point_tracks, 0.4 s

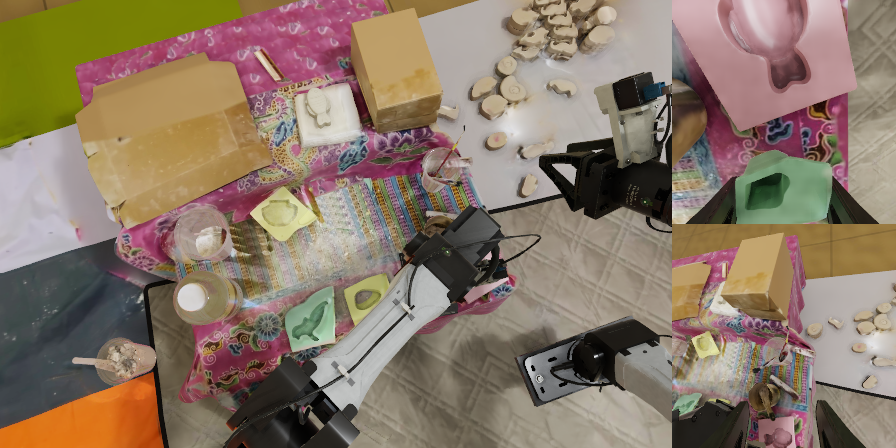R 281 -83 612, -48 -40 78, 87 -34 36, 48. L 147 103 811, 11 22 97, 17 95 -24, 59. Camera 843, 0 -25 -97
0: (658.0, 191.0, 0.519)
1: (542.6, 165.4, 0.600)
2: (581.3, 149.6, 0.625)
10: (430.6, 278.2, 0.694)
11: (430.7, 310.9, 0.801)
12: (420.1, 263.3, 0.820)

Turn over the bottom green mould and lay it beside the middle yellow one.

0: (658.8, 190.9, 0.517)
1: (543.1, 165.1, 0.599)
2: (581.9, 149.3, 0.623)
10: (427.2, 279.8, 0.709)
11: (425.4, 312.6, 0.814)
12: (416.5, 268.6, 0.834)
